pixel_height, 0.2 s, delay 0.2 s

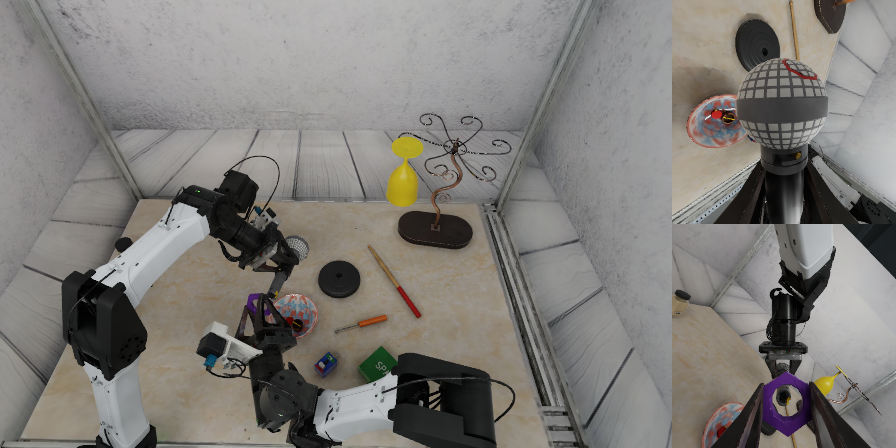R -147 616 344, -26 -16 95, 70 -71 7, 45. L -108 680 484, 69 72 -6, 72 -68 10, 31. Camera 895, 0 75 66, 100 1 0

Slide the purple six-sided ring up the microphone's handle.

R257306283500500502485 L286266229498500498485
